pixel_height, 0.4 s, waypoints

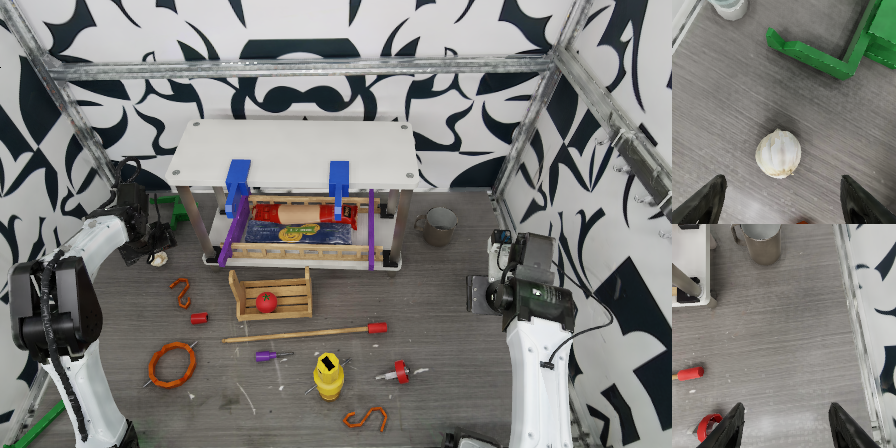R 285 670 380, 9 83 55, 99 -4 -11, 62. L -470 816 591, -21 90 38, 86 -2 51, 81. Camera 889, 0 77 63, 100 1 0

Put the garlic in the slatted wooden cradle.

R485291224503497502501 L156252042502502499501
